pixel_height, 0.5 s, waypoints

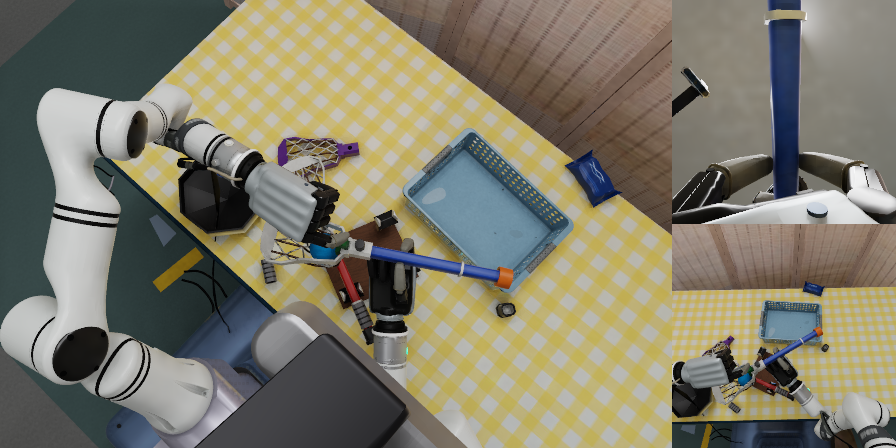R 104 818 139, 1 -97 22, 20 22 96, 17, tips -10 80 127, -9 122 133, -15 89 80, -33 88 75, -52 93 72. L -5 780 188, 69 72 -4, 50 -51 -70, 56, tips -7 64 130, -6 140 139, 5 90 80, 22 91 75, 41 97 72. Camera 1110, 0 97 23, 100 0 0

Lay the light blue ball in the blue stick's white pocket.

R365256283493455500483t500500500i500500500r500500500 L344220334498513538487t500504500i500495499
